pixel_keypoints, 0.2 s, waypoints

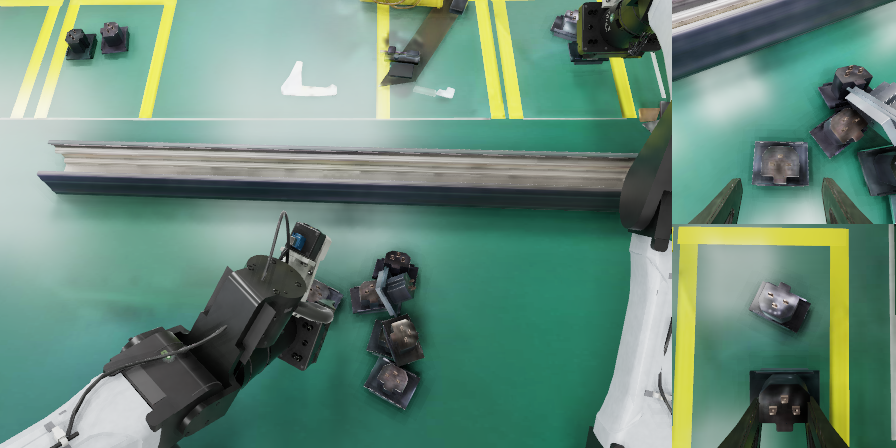R 378 -261 819, 6 -4 100, 100 -1 -6, 32. L -34 89 670, 37 -20 91, 87 40 -27, 57. Camera 699, -6 -44 -89

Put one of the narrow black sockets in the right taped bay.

R787222546744263538758263541 L432659542506635536450589538
